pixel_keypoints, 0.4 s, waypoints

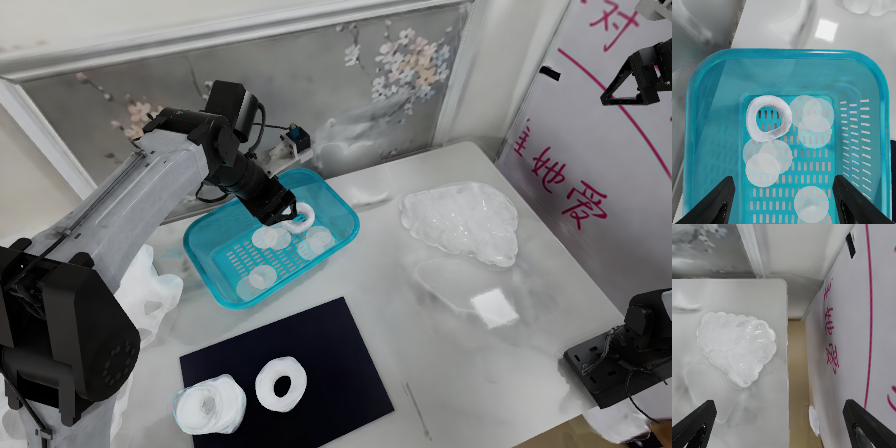R 427 -190 535, -18 10 98, 94 -27 20, 95. L -100 -40 669, 35 28 89, 62 65 -44, 71. Camera 655, 0 -58 -82

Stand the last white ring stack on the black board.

R882228500 L407424539456489533431447530
